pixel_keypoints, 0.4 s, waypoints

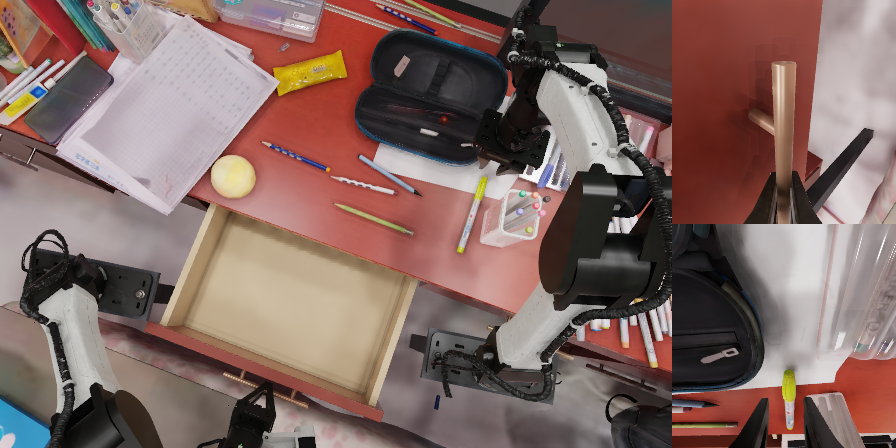R 252 -94 845, -8 38 92, 92 37 -7, 25. L -122 293 922, 24 -54 81, -25 77 59, 9. Camera 1027, 0 -17 -99

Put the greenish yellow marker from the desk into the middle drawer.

R679374519640423518663436518 L405838500430753497432743503
